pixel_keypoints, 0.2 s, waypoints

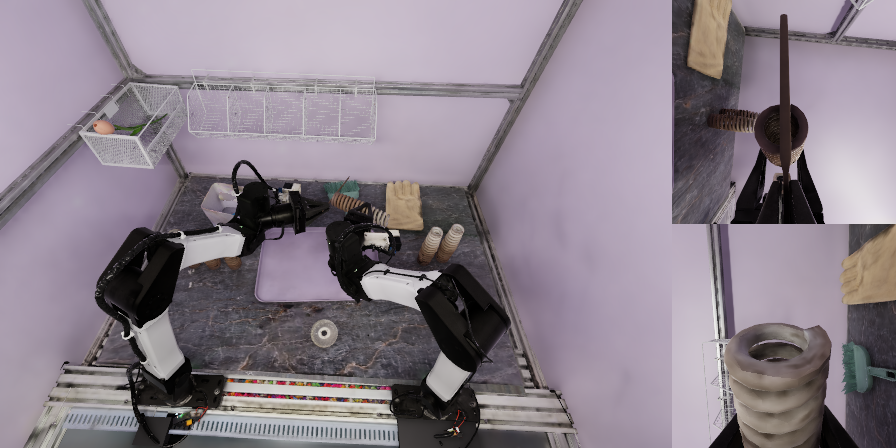R 80 -31 792, 38 -67 64, -4 68 73, 46. L -33 -44 791, 94 -19 28, 7 -70 -71, 5. Camera 824, 1 -62 -79

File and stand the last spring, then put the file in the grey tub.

R514530500530479522529486479 L437501471482485476483493469
